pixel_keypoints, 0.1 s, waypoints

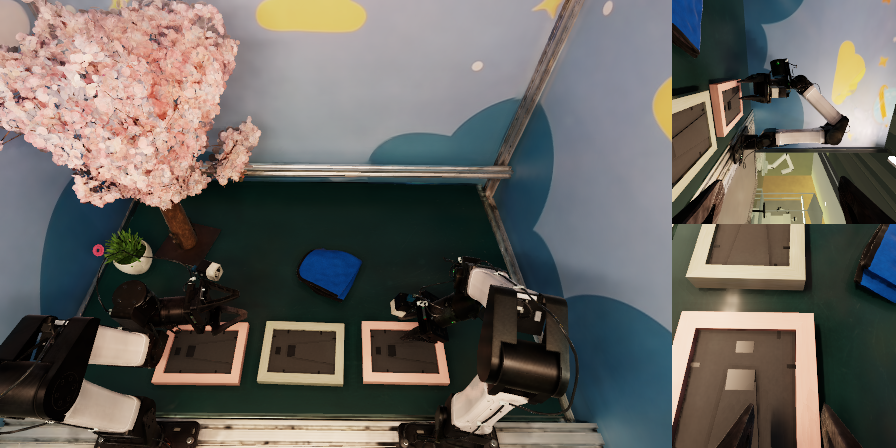R 162 242 856, -69 46 56, 2 -77 64, 48. L -207 170 757, 99 -8 7, 0 -65 -76, 84. Camera 868, 0 -64 -77

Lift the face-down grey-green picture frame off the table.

R613626490571676488568629494 L342630500395602496406639503
